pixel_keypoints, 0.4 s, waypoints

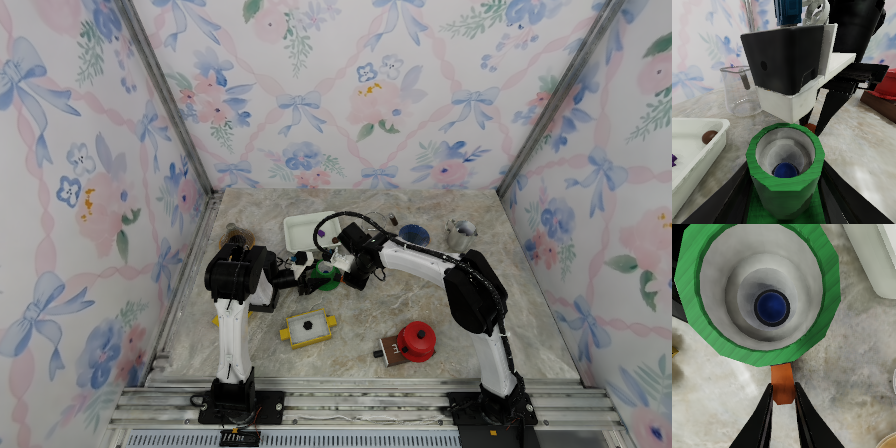R 47 173 946, -24 49 84, 41 -73 54, 23. L -37 148 952, 96 -14 24, 26 76 -60, 58. Camera 879, 1 -63 -78

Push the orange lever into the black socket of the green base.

R526562494511586502515578489 L450581501490579512487564487
